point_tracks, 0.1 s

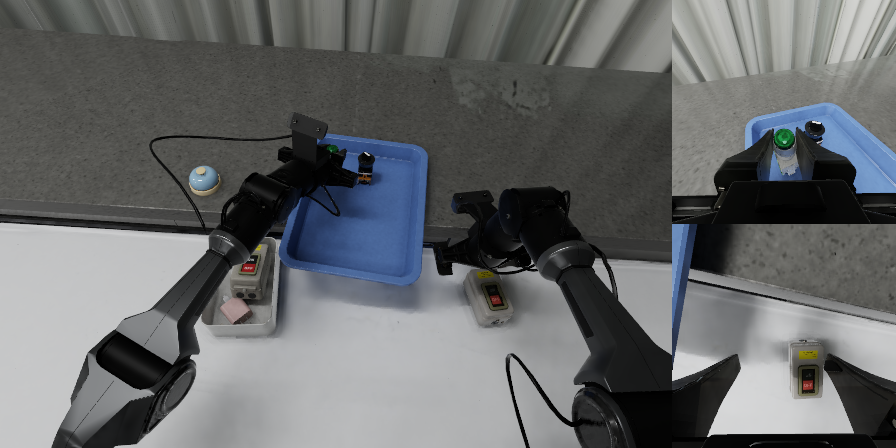R 238 70 677, 1 38 93, 99 -10 3, 99. L -4 -131 708, 41 -46 79, 90 37 -24, 27. Camera 689, 0 -58 -82
0: (496.2, 240.6, 0.566)
1: (437.3, 267.0, 0.675)
2: (503.5, 259.9, 0.679)
10: (303.4, 176.9, 0.614)
11: (345.4, 157.4, 0.703)
12: (322.8, 149.1, 0.714)

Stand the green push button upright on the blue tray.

0: (496.0, 241.4, 0.567)
1: (437.0, 268.4, 0.675)
2: (503.4, 261.3, 0.679)
10: (299.3, 168.5, 0.592)
11: (343.1, 146.0, 0.677)
12: (321.4, 138.5, 0.688)
